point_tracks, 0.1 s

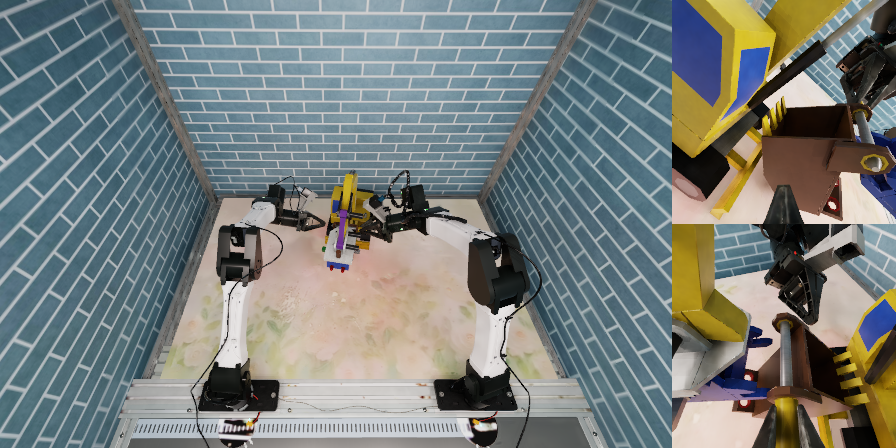R 89 16 909, -89 18 42, 18 -70 69, 15. L -49 -2 987, 97 16 21, 18 16 -97, 0. Camera 874, 1 -64 -77
0: (400.4, 222.3, 0.859)
1: (362.9, 232.9, 0.897)
2: (364.2, 225.1, 0.921)
10: (287.7, 218.0, 0.962)
11: (322.4, 224.0, 0.977)
12: (321.7, 223.1, 0.996)

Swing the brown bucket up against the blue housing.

0: (400.4, 222.3, 0.859)
1: (363.2, 231.2, 0.902)
2: (364.0, 226.8, 0.916)
10: (288.6, 216.8, 0.960)
11: (323.6, 222.2, 0.969)
12: (323.1, 221.1, 0.989)
